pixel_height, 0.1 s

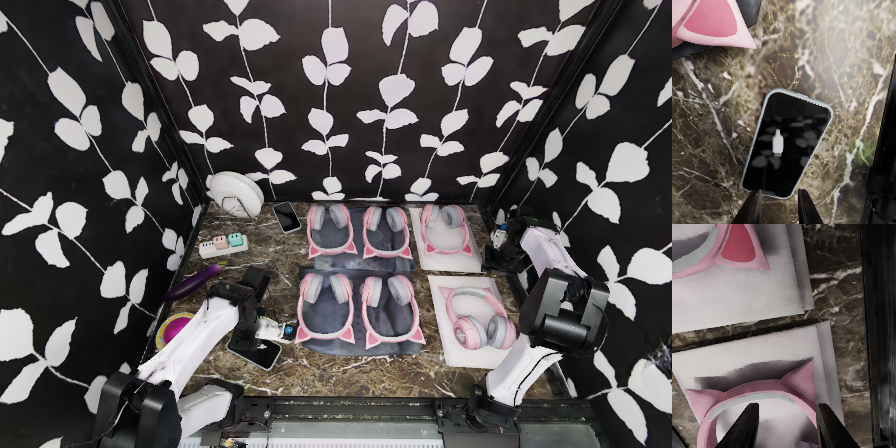R 484 783 473, 5 99 16, 97 -1 -24, 39. L -201 808 272, 0 100 0, -11 0 -99, 27. Camera 897, 1 77 64, 100 -2 0

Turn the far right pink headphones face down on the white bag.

R487258114509498500499 L255339089500500500501
